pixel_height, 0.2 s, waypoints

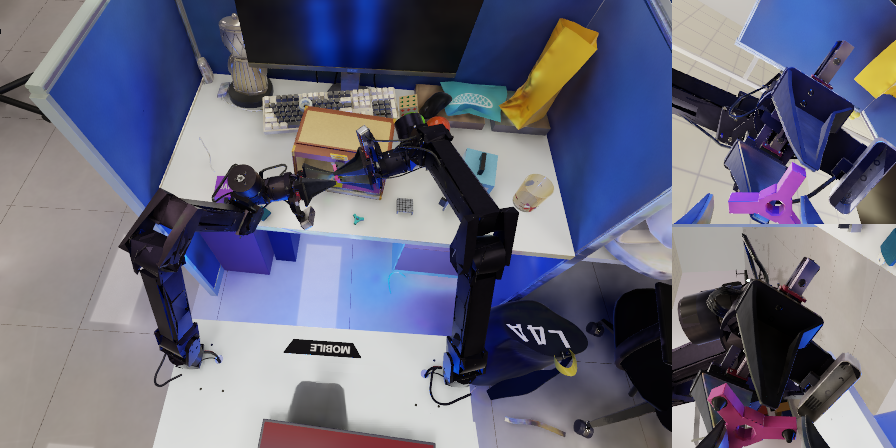R 27 671 490, -96 25 -14, 25 97 2, 32. L 2 668 476, 98 -17 7, 3 54 84, 44. Camera 908, 2 88 48, 100 -2 0

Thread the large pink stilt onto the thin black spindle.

R342176237500500500490 L331180240499499500501
